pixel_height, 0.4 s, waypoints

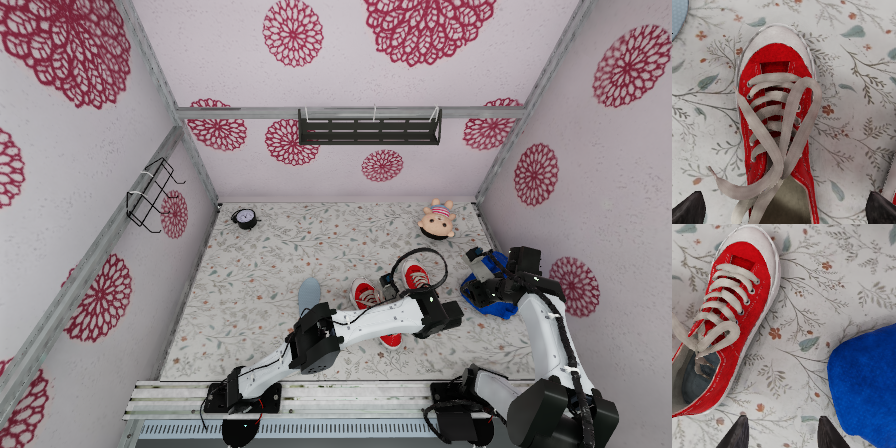R 387 735 374, -20 85 48, 93 1 38, 39. L 149 776 323, -23 82 52, 91 0 41, 92. Camera 890, 0 77 64, 100 0 0

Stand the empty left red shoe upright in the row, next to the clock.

R469289154500500500501 L374310034499492501501
